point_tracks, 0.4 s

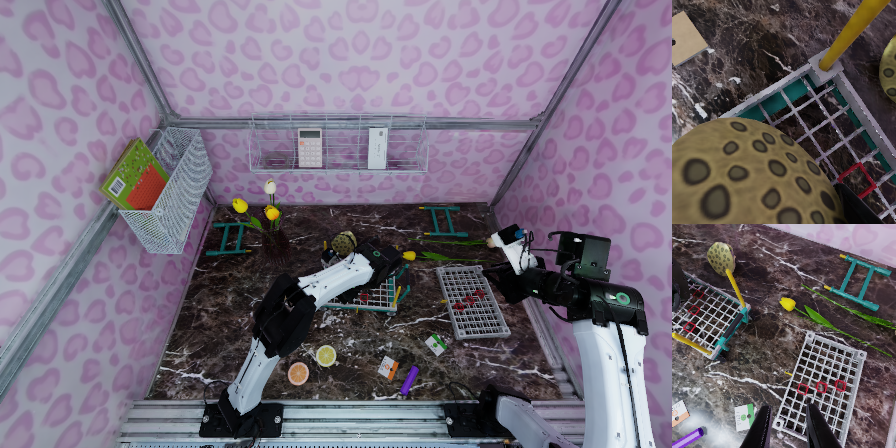R 355 108 660, -29 -5 96, 91 -33 26, 22. L 17 179 883, -39 25 89, 63 -63 45, 71. Camera 886, -1 -63 -77
0: (543.7, 284.8, 0.545)
1: (485.2, 274.9, 0.654)
2: (499.3, 268.1, 0.665)
10: (359.6, 279.5, 0.776)
11: (350.5, 272.2, 0.903)
12: (331.9, 293.8, 0.862)

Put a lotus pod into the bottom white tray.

0: (543.6, 284.8, 0.545)
1: (485.0, 275.0, 0.654)
2: (499.4, 268.0, 0.665)
10: (359.4, 279.8, 0.782)
11: (352.9, 269.6, 0.913)
12: (330.4, 296.2, 0.865)
